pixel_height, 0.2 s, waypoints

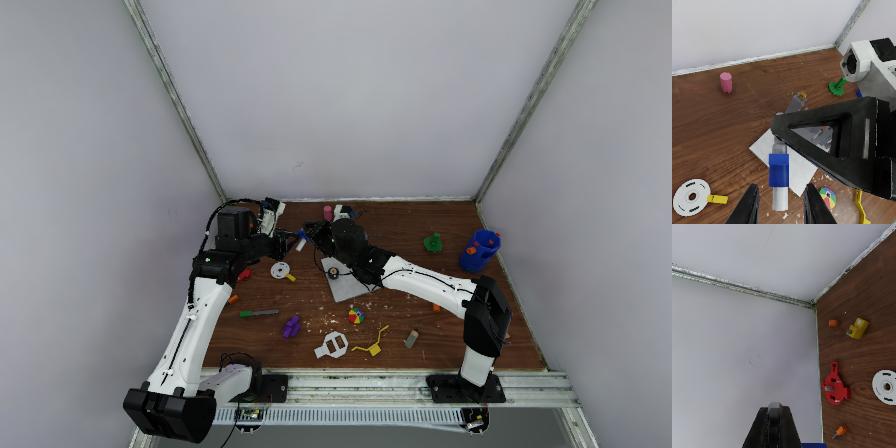R -92 600 492, -65 23 72, 35 94 2, 8. L -134 585 445, 58 51 64, 81 -26 -52, 32. Camera 910, -1 77 64, 100 2 0

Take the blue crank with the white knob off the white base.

R308226315501500501492 L296237304497501500501
